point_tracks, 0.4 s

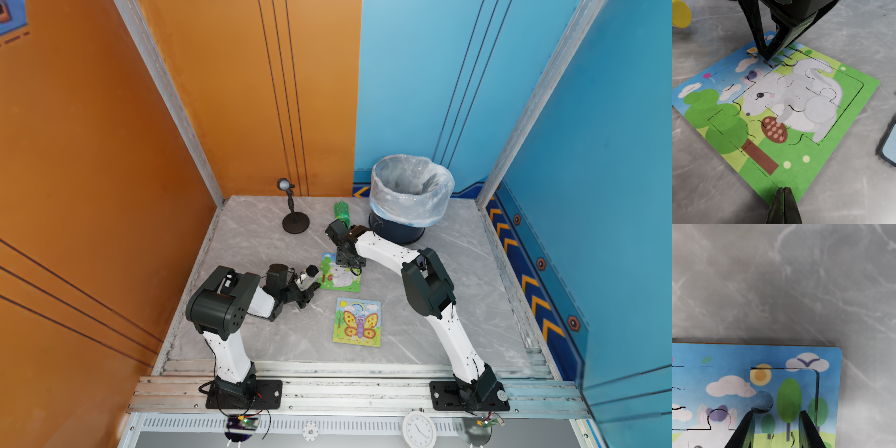R 55 142 1015, 4 37 93, 99 8 -7, 26. L -64 215 964, 72 -5 70, 55 65 -52, 0. Camera 897, -1 -64 -77
0: (351.4, 254.0, 0.904)
1: (344.7, 262.2, 1.017)
2: (357.2, 263.3, 1.014)
10: (288.8, 293.5, 0.880)
11: (319.0, 288.0, 0.959)
12: (316.1, 283.6, 0.969)

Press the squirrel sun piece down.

0: (351.9, 254.7, 0.913)
1: (346.8, 263.4, 1.025)
2: (356.5, 264.2, 1.022)
10: (288.3, 296.1, 0.883)
11: (317.8, 291.7, 0.964)
12: (314.8, 287.4, 0.975)
